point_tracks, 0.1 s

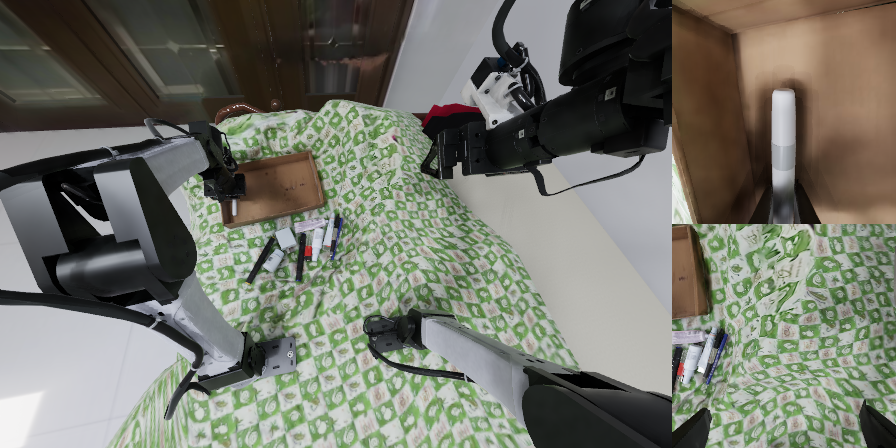R 200 -103 326, -14 -6 99, 98 -11 14, 92. L -322 -87 595, -21 22 95, 97 -10 24, 12. Camera 568, 7 -40 -91
0: (532.8, 137.4, 0.208)
1: (421.7, 167.2, 0.319)
2: (479.7, 162.6, 0.334)
10: (219.8, 179.8, 0.481)
11: (239.6, 196.1, 0.599)
12: (228.7, 196.8, 0.591)

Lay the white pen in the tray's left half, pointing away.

0: (532.9, 137.4, 0.208)
1: (421.7, 167.1, 0.319)
2: (479.7, 162.5, 0.334)
10: (218.5, 178.0, 0.475)
11: (240.9, 193.8, 0.595)
12: (225.2, 194.7, 0.585)
